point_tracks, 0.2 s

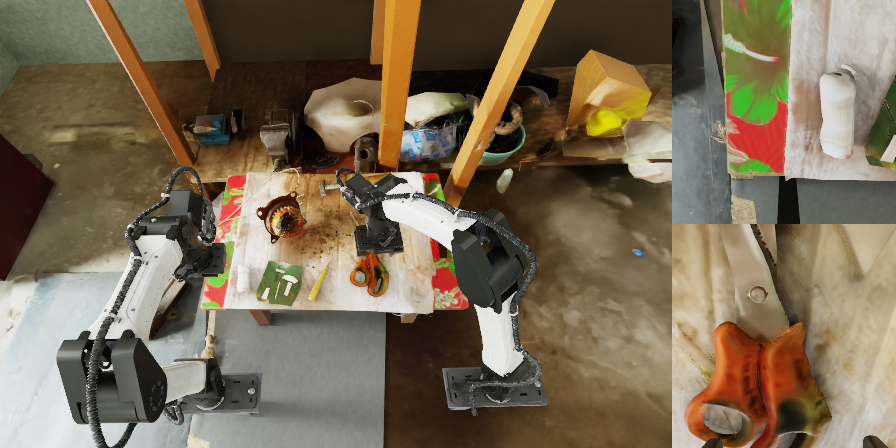R 103 74 948, 4 55 84, 99 -10 2, 62. L -281 101 858, 1 36 93, 100 -3 0, 20. Camera 916, -2 -51 -86
0: (380.0, 228.0, 0.847)
1: (360.9, 255.4, 0.947)
2: (393.4, 252.0, 0.948)
10: (192.9, 253.6, 0.746)
11: (221.0, 268.6, 0.858)
12: (203.3, 269.0, 0.858)

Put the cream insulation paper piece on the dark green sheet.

0: (409.8, 226.6, 0.834)
1: (390.6, 253.9, 0.934)
2: (415.3, 249.6, 0.938)
10: (192.7, 253.6, 0.746)
11: (220.9, 268.5, 0.858)
12: (203.4, 269.0, 0.858)
